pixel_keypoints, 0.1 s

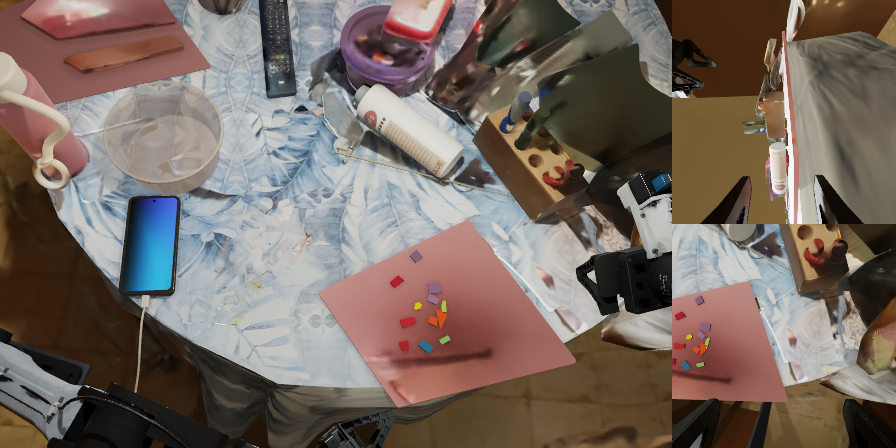R 344 52 712, -18 -4 98, 97 -20 17, 91. L 66 270 808, 78 -54 32, -11 38 92, 45. Camera 856, 8 -38 -92

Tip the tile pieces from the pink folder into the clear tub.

R852584504737581503820551504 L479868500543793498552788503
